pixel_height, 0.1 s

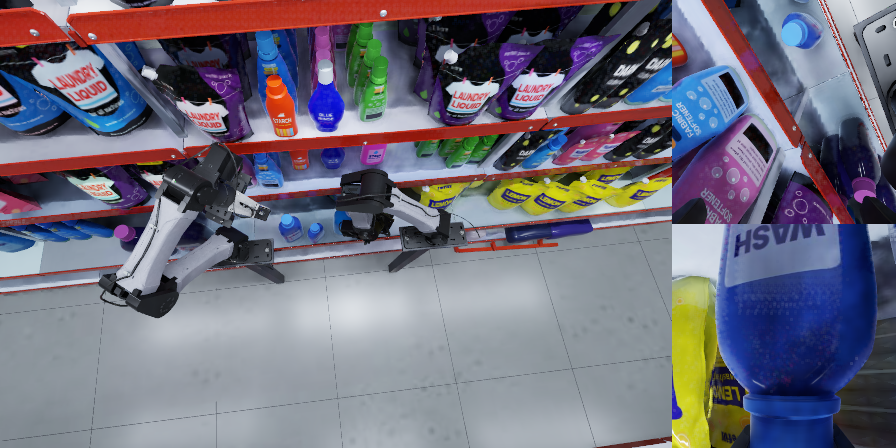R 183 1112 385, 38 66 65, -86 -1 50, 41. L -265 767 298, 4 96 28, -41 27 -87, 92. Camera 1288, 0 96 29, 100 0 0

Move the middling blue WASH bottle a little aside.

R385209194501499498459 L238199520500500500500
